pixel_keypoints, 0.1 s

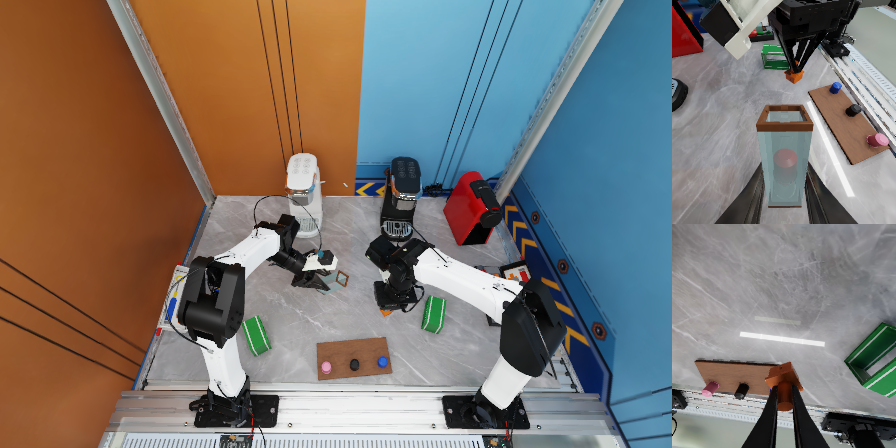R 143 228 822, -8 66 75, 99 -2 13, 15. L -24 165 851, 77 55 34, -26 75 -61, 37. Camera 877, 0 -64 -76

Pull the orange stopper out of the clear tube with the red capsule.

R560602530550632530557630528 L457554500491590513492582487
